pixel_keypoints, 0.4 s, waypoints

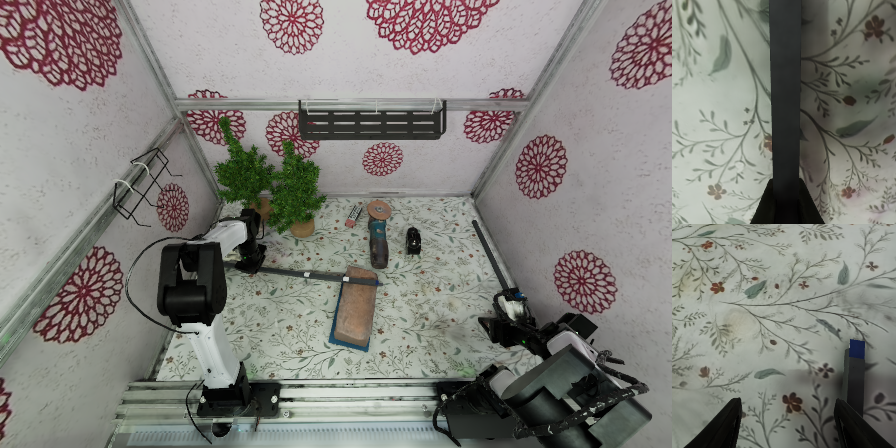R 466 282 733, -17 -2 98, 98 -11 17, 69. L -278 156 855, -10 61 79, 23 -76 61, 14. Camera 795, 0 -63 -77

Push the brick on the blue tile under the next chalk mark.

R654664528602652477620623519 L414540500421563495419571505
